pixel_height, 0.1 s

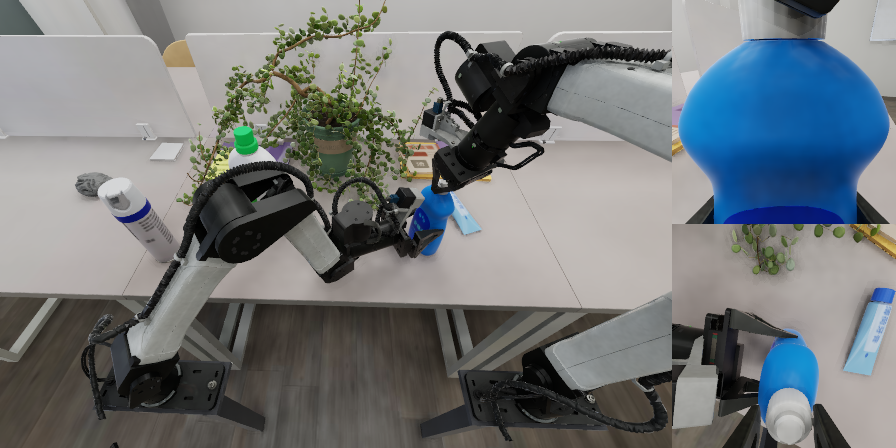R 200 357 396, -16 94 29, 87 0 49, 35. L 195 462 397, 94 -3 33, 33 -1 -94, 72. Camera 548, -1 77 64, 100 1 0

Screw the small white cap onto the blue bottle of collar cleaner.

R444183191500500500493 L428220086500500500460
